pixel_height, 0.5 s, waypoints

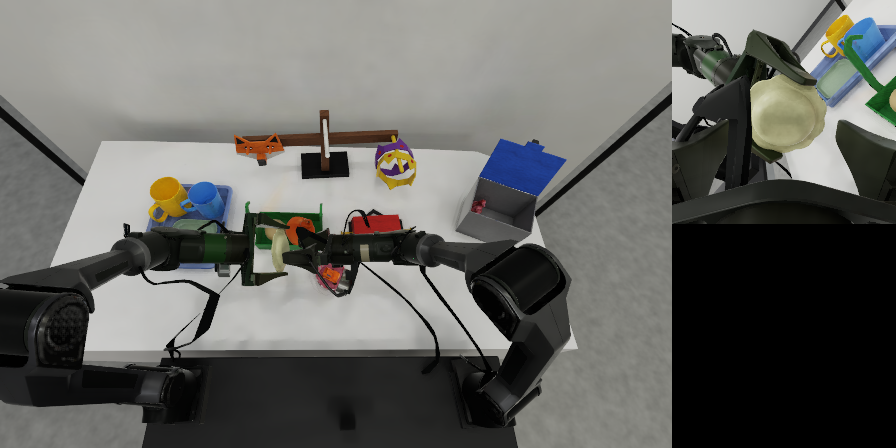R -69 637 264, -98 21 5, 19 74 64, 98. L -104 645 267, 83 52 18, -1 35 -94, 91. Camera 859, 2 89 46, 100 -2 0

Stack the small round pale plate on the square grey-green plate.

R324218222497545490501 L278252206500501505494
